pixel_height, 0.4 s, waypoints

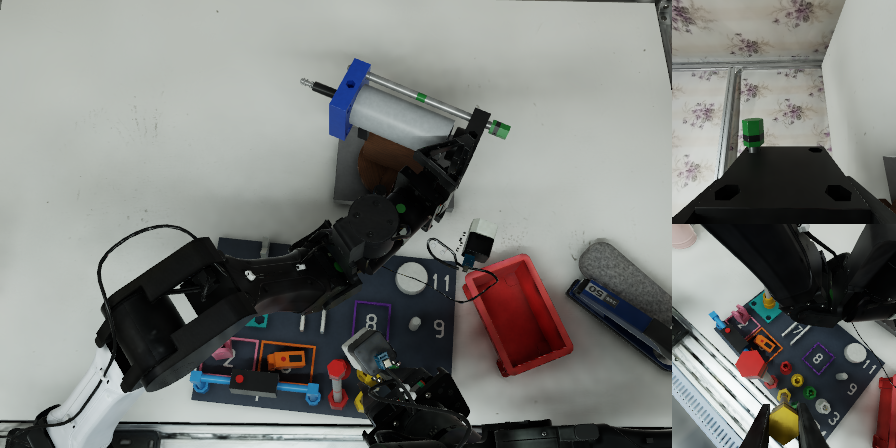R 49 763 97, -45 71 55, 77 0 63, 17. L 169 835 395, 71 0 70, -1 100 1, 79. Camera 990, 1 94 34, 100 -1 0

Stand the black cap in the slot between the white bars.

R375384226500501500511 L459160155500500500459
